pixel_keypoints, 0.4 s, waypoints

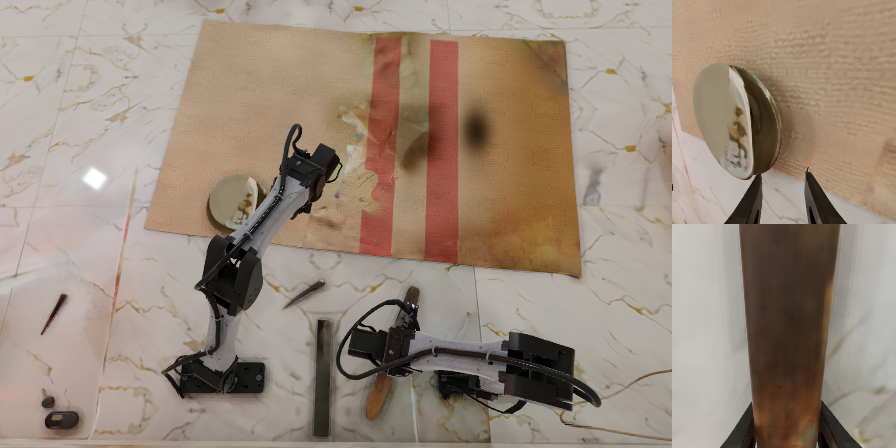R 136 305 1048, 7 27 96, 92 34 -16, 38. L -138 -60 1093, -43 7 90, 88 24 41, 28. Camera 1112, -3 -34 -94

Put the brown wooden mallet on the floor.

R559690500541679501572700498 L462455499453467498437461501
